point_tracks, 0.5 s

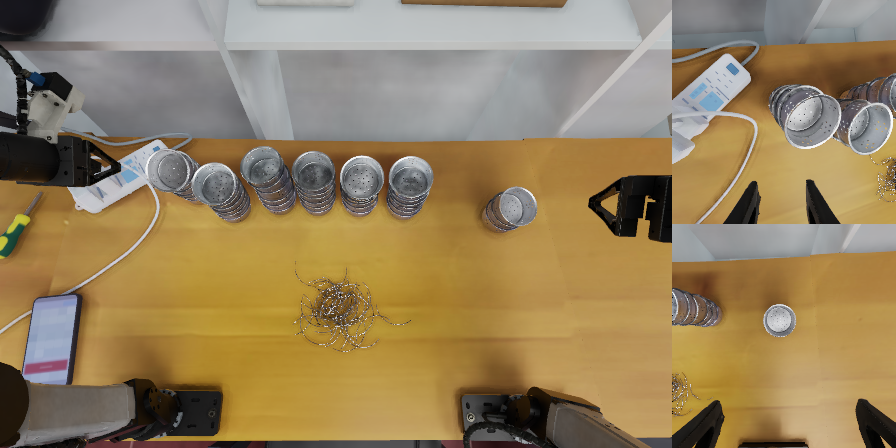R 364 -24 420, 0 -13 99, 100 1 0, 93. L -360 -88 537, 25 -6 97, 97 6 -25, 35. Camera 699, 0 -35 -94
0: (756.0, 214.1, 0.301)
1: (590.5, 203.2, 0.420)
2: (684.3, 204.5, 0.420)
10: (14.7, 157.5, 0.421)
11: (117.9, 167.1, 0.530)
12: (89.4, 166.6, 0.544)

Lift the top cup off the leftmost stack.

10: (37.4, 156.5, 0.453)
11: (133.0, 165.9, 0.558)
12: (107.6, 164.8, 0.575)
